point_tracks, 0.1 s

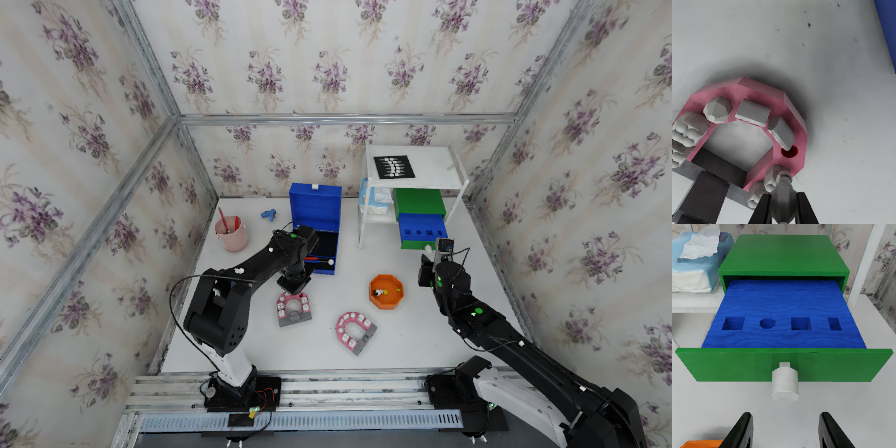R 280 100 799, 5 -50 87, 100 4 -3, 41. L -120 207 871, -2 64 77, 59 -62 52, 14. Camera 882, 1 -63 -77
0: (443.2, 286.7, 0.695)
1: (420.8, 257.7, 0.800)
2: (441.7, 258.6, 0.798)
10: (294.8, 269.8, 0.779)
11: (302.1, 284.9, 0.880)
12: (295.0, 292.8, 0.862)

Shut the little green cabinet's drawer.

0: (440.8, 282.4, 0.710)
1: (419.0, 254.6, 0.815)
2: (439.6, 255.5, 0.813)
10: (296.1, 270.4, 0.787)
11: (302.6, 285.6, 0.887)
12: (296.9, 292.1, 0.873)
